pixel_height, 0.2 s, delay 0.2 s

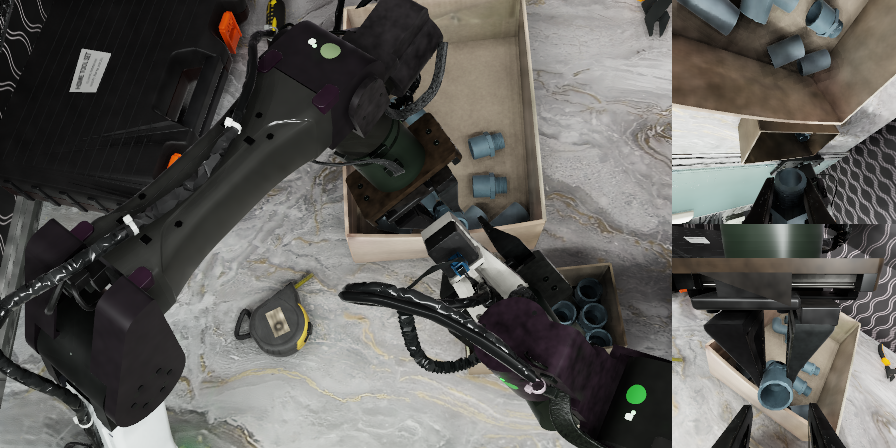R 23 686 242, -35 38 85, 82 -32 48, 41. L 0 701 282, 45 87 -20, 82 -31 48, 23. Camera 868, -14 92 36, 99 15 0

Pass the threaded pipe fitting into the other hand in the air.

R459232174501497500501 L444212166500500500489
